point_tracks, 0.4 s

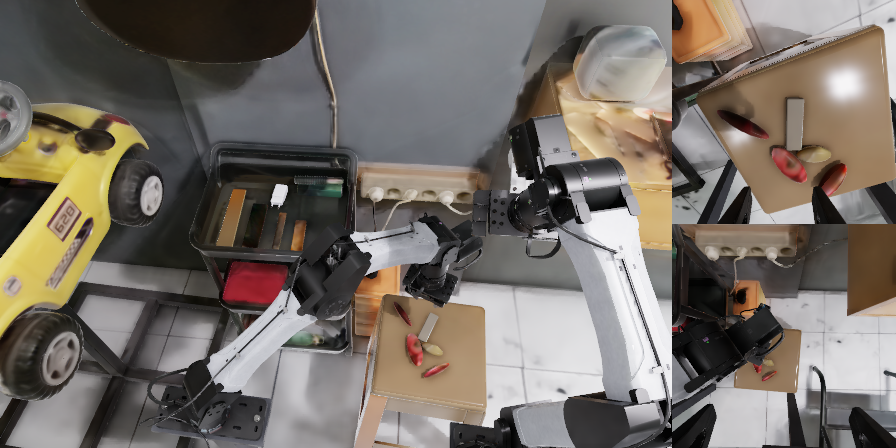R 276 -2 749, 8 15 99, 99 6 -9, 95. L 206 169 1066, 8 58 81, 87 36 -34, 42. Camera 920, -3 -61 -79
0: (535.7, 209.3, 0.630)
1: (473.6, 220.6, 0.754)
2: (548.1, 225.1, 0.743)
10: (431.8, 272.4, 0.968)
11: (440.3, 304.6, 1.055)
12: (414.4, 293.3, 1.076)

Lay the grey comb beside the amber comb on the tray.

0: (535.7, 209.3, 0.630)
1: (473.6, 220.6, 0.754)
2: (548.0, 225.1, 0.743)
10: (436.6, 283.8, 0.989)
11: (443.4, 314.5, 1.077)
12: (417.9, 302.7, 1.097)
